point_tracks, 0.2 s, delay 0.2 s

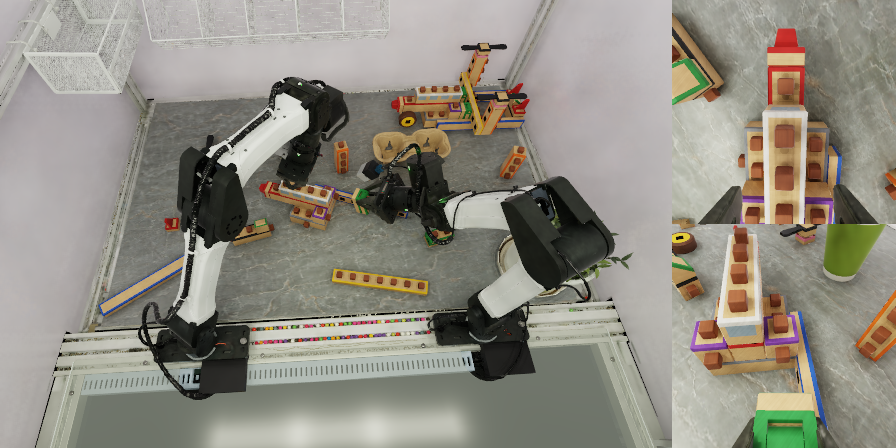R 66 -65 889, -77 -9 63, 41 -82 39, 31. L -96 -111 863, -23 40 89, 30 -84 46, 52. Camera 844, -2 -47 -88
0: (407.9, 199.4, 0.813)
1: (359.4, 205.7, 0.879)
2: (367.5, 188.9, 0.899)
10: (303.0, 146.2, 0.756)
11: (300.4, 164.7, 0.879)
12: (289.7, 188.7, 0.846)

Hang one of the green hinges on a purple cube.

0: (399.4, 213.9, 0.822)
1: (348.9, 212.7, 0.869)
2: (351.4, 205.8, 0.878)
10: (302.9, 146.1, 0.756)
11: (300.4, 164.4, 0.879)
12: (289.6, 188.8, 0.846)
